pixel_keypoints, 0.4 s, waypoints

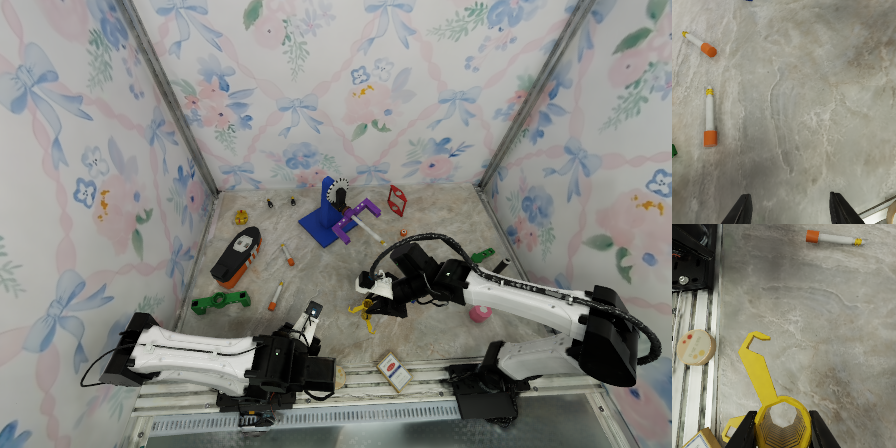R 91 214 736, -69 48 54, 4 -72 69, 29. L -84 273 701, 9 -6 99, 90 43 -5, 45. Camera 859, 1 -62 -78

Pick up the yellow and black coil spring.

R570594500532619515531609487 L449720483485674463460651476
